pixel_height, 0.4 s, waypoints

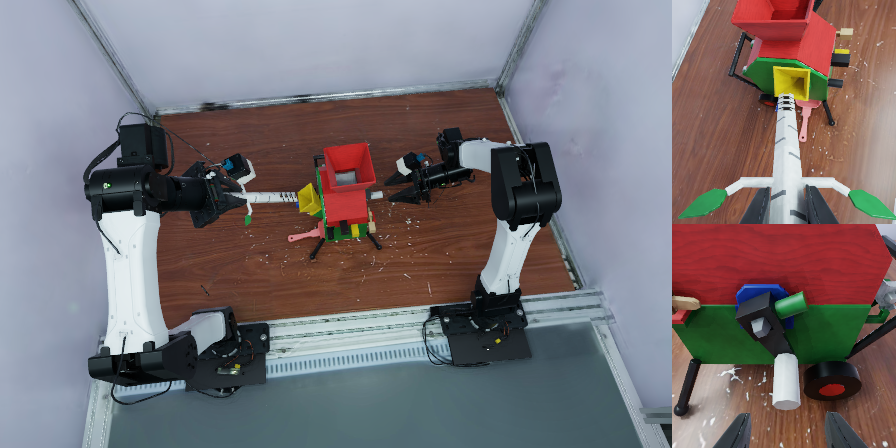R 125 841 532, -93 34 -13, -14 0 99, 42. L -201 619 382, 55 72 41, 36 24 -90, 19. Camera 936, -2 89 46, 100 2 0

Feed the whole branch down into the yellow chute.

R391190096500500499501 L245193301492509498487
